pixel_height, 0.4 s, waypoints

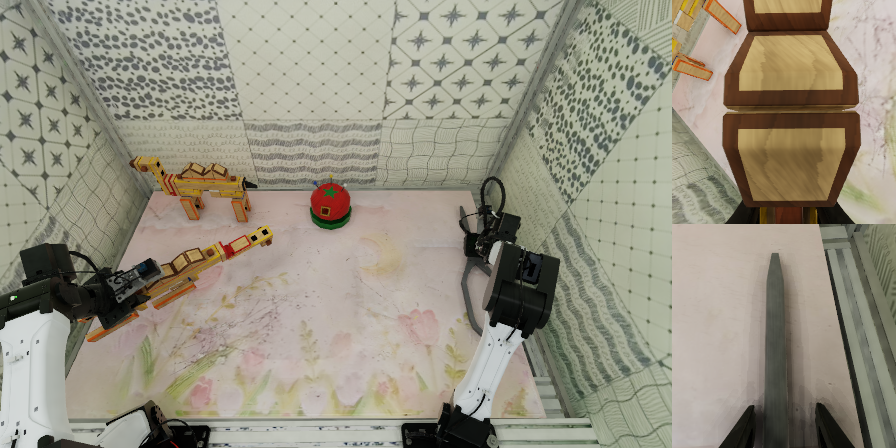R 415 855 628, 2 71 71, 100 1 -4, 42. L -417 661 353, 21 80 56, 56 37 -74, 31. Camera 869, 0 77 63, 100 0 0

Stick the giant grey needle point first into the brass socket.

R472240018501500498458 L142294203499499499469
